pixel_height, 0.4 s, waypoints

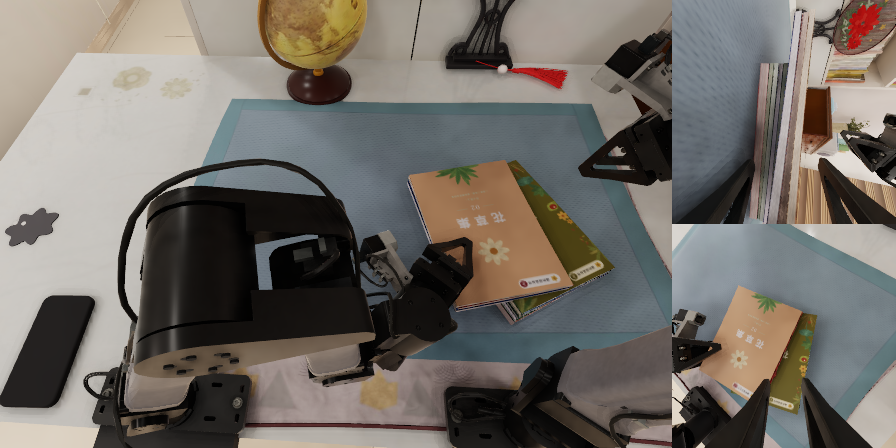R 327 365 307, -39 86 33, 80 15 58, 34. L 164 493 231, 65 22 73, 14 -98 17, 69. Camera 548, -2 86 51, 100 2 0

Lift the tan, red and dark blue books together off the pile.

R614151196506499491499 L458258055501501501499
